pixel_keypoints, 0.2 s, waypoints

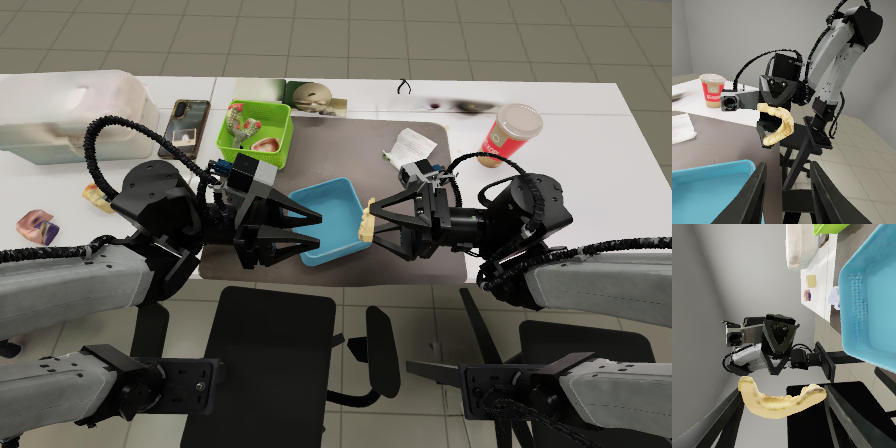R 57 -2 415, -100 -6 3, 0 47 88, 72. L -32 8 393, 100 6 0, -5 78 -63, 39. Camera 546, 1 -40 -92

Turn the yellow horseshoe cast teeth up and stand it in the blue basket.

R623503488543472487535514482 L390499491475533493479485486
